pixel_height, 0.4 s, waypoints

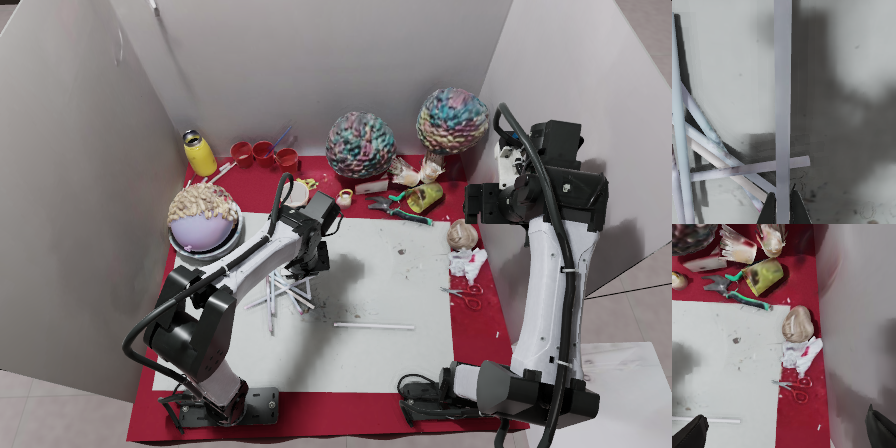R 273 624 385, 0 88 48, 100 0 0, 92. L -74 860 364, -1 99 11, 99 0 14, 7. Camera 931, -1 87 49, 100 1 0

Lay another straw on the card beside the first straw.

R494207307 L328266078505568497495
